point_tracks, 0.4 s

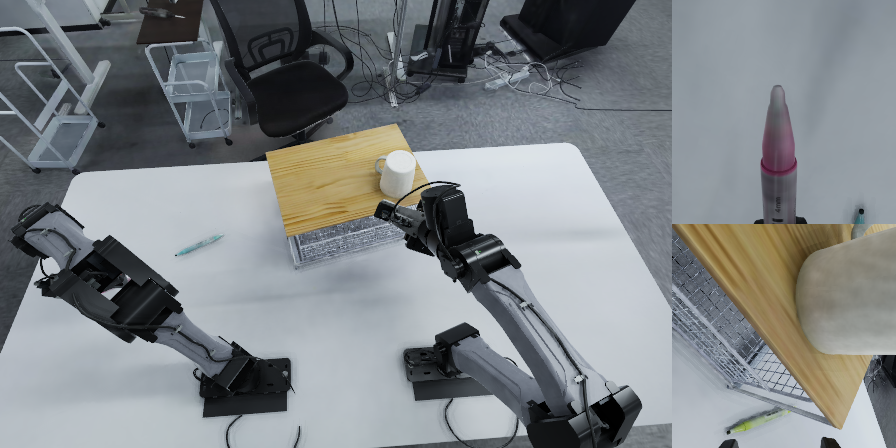R 177 -16 757, -8 -30 95, 35 -90 -26, 39. L -491 132 798, 1 52 86, -43 -77 47, 12. Camera 854, -1 -52 -85
0: (437.4, 234.9, 0.643)
1: (412.1, 228.9, 0.765)
2: (423.2, 204.0, 0.749)
10: (88.9, 259.1, 0.695)
11: (120.4, 275.7, 0.806)
12: (122.5, 287.7, 0.790)

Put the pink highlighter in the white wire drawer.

0: (458.1, 191.7, 0.637)
1: (429.0, 209.7, 0.756)
2: (453.8, 197.7, 0.757)
10: (88.9, 259.1, 0.695)
11: (120.8, 278.0, 0.803)
12: (122.1, 285.4, 0.793)
